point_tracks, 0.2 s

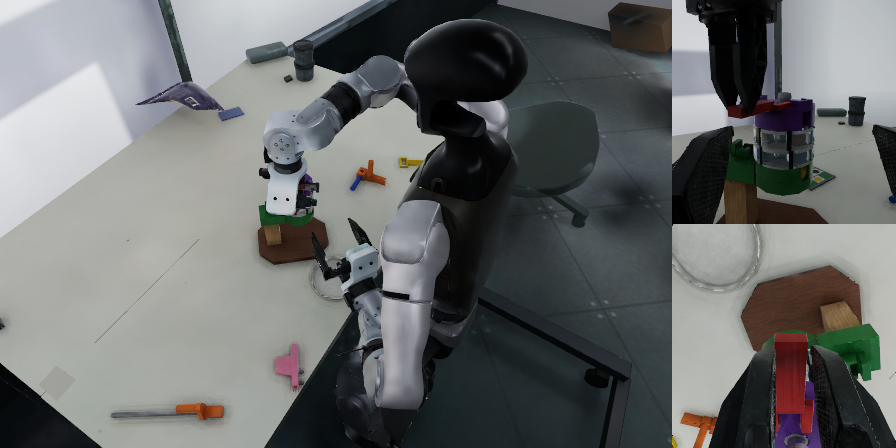R -81 -32 838, -1 64 77, -100 -8 5, 14. L -3 10 811, -43 -85 31, 89 -35 29, 69. Camera 825, 0 -64 -77
0: (288.2, 158.6, 0.746)
1: (301.8, 207.6, 0.837)
2: (283.7, 206.3, 0.839)
10: (364.4, 288.5, 0.774)
11: (355.9, 221.0, 0.824)
12: (312.2, 238.2, 0.798)

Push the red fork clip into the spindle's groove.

0: (286.7, 156.5, 0.745)
1: (295.9, 205.4, 0.836)
2: (285.3, 204.5, 0.837)
10: (364.3, 288.5, 0.774)
11: (356.1, 220.9, 0.824)
12: (312.0, 238.3, 0.798)
